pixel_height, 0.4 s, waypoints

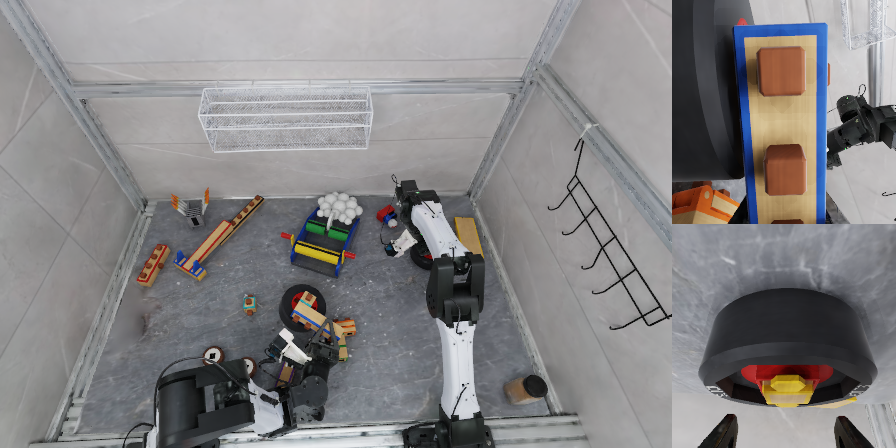R 296 839 580, 48 87 14, -27 -1 96, 56. L -7 803 310, 18 5 98, 31 -95 -1, 31. Camera 912, 2 79 61, 100 -2 0

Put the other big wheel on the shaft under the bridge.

R432248046499500500501 L326327108500500500469
